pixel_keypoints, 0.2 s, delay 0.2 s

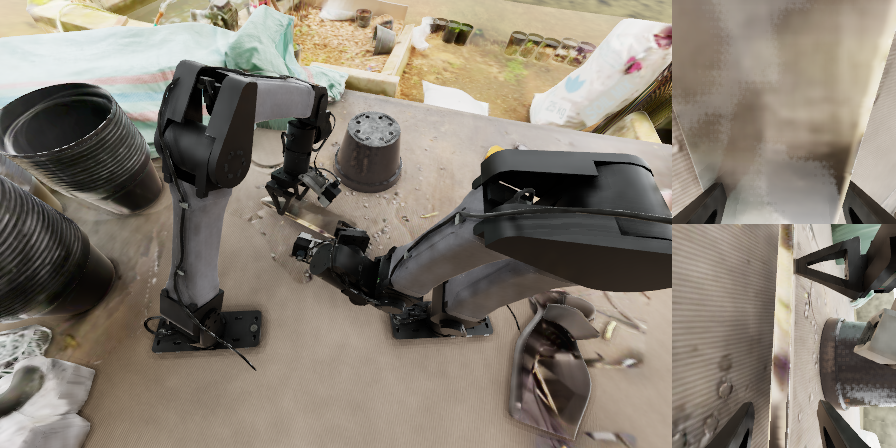R 8 22 599, -22 -50 84, 25 -86 -45, 46. L -111 -52 639, -21 78 59, -41 48 -78, 79. Camera 560, 3 -52 -85

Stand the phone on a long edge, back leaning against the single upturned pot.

R517562501500530498506498503 L462407519446484519465462510
